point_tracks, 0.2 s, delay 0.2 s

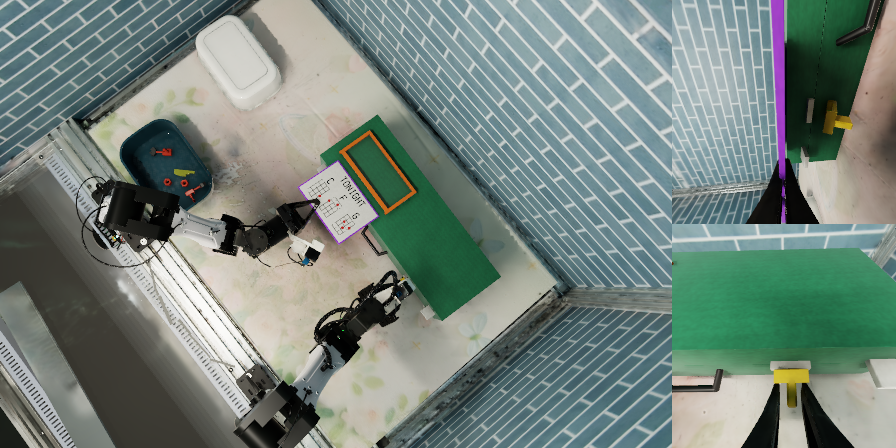R 153 154 1189, 68 -43 60, 59 80 -10, 21. L -50 -48 1167, 81 -56 17, -8 18 98, 4. Camera 1269, 0 -13 -99
0: (367.5, 314.0, 1.117)
1: (394.0, 280.6, 1.191)
2: (404.2, 294.5, 1.187)
10: (272.9, 232.0, 1.147)
11: (314.8, 204.9, 1.179)
12: (315.1, 202.7, 1.155)

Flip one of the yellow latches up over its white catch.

0: (370.0, 312.1, 1.119)
1: (396.6, 279.1, 1.193)
2: (406.5, 292.6, 1.189)
10: (273.0, 231.9, 1.150)
11: (314.4, 204.5, 1.182)
12: (314.9, 202.7, 1.162)
